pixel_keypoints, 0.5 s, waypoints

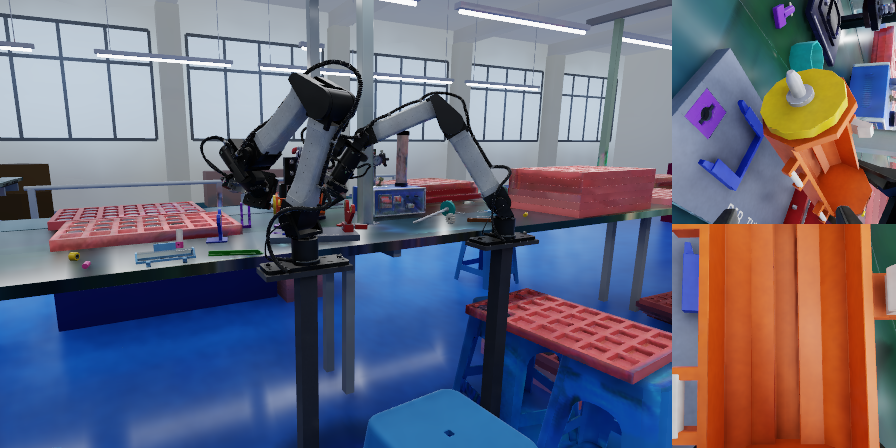R -43 -68 1340, -53 79 29, -15 -43 89, 68. L -193 -70 1223, 18 30 94, 27 -93 24, 43. Camera 288, 0 -98 -18

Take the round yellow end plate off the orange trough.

R507424502488474515486467489 L419440500437447501431481499
